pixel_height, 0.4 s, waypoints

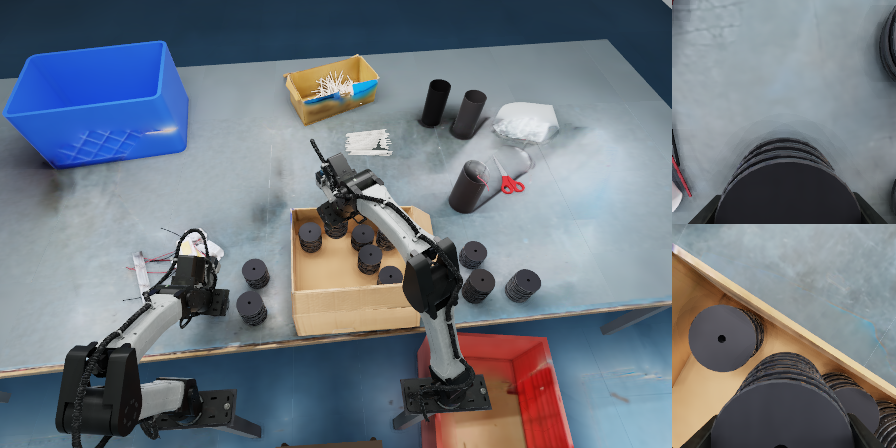R -3 831 570, -22 92 32, 83 0 56, 67. L -338 953 369, 3 94 34, 100 0 -10, 67. Camera 996, 0 84 55, 100 0 0

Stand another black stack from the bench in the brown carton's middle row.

R335217152501501500458 L214288098502500500459
